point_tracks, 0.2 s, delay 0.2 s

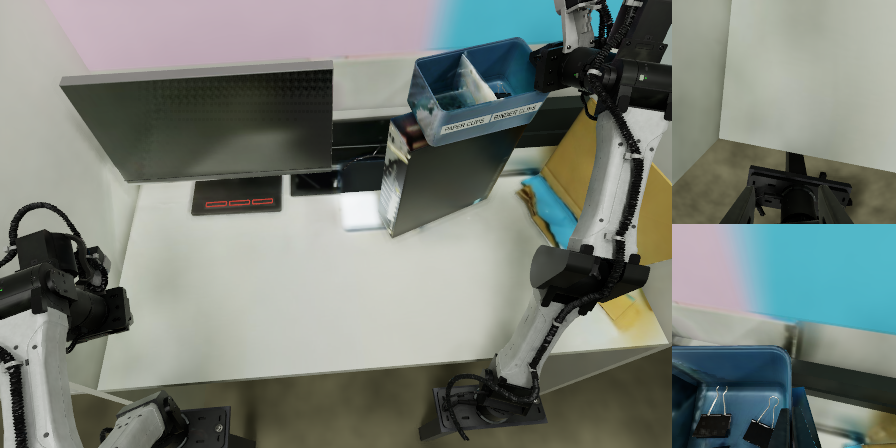R 346 -289 704, -25 -51 82, 96 -26 13, 3. L -385 171 716, -5 36 93, 96 -24 14, 40. Camera 889, -1 -51 -86
0: (589.8, 70.2, 0.605)
1: (530.8, 57.9, 0.702)
2: (542.5, 55.2, 0.705)
10: (79.3, 310.8, 0.604)
11: (133.8, 317.3, 0.720)
12: (98.4, 326.5, 0.712)

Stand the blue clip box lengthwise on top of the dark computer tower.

0: (584.9, 72.6, 0.621)
1: (528.2, 62.3, 0.721)
2: (538.3, 60.2, 0.724)
10: (79.4, 310.8, 0.604)
11: (134.1, 317.4, 0.720)
12: (98.3, 326.6, 0.712)
